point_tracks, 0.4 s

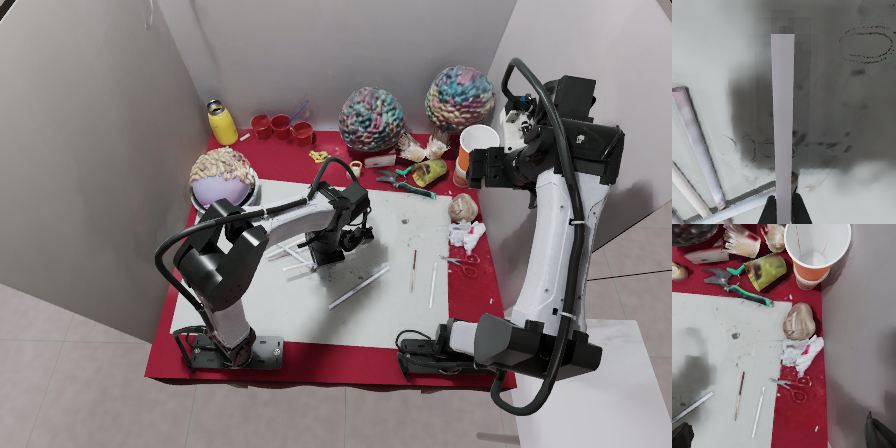R 290 -89 673, 2 -2 100, 100 1 -2, 92. L -34 84 895, -10 49 87, 31 84 -44, 7. Camera 877, -1 -47 -89
0: (529.8, 165.1, 0.553)
1: (465.4, 174.3, 0.675)
2: (527.8, 174.8, 0.672)
10: (325.5, 235.8, 0.791)
11: (323.5, 263.9, 0.889)
12: (320.2, 253.8, 0.901)

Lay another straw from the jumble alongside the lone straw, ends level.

0: (529.8, 165.0, 0.553)
1: (465.4, 174.2, 0.674)
2: (527.9, 174.7, 0.672)
10: (359.3, 255.1, 0.773)
11: (359.2, 279.4, 0.874)
12: (353.6, 271.7, 0.883)
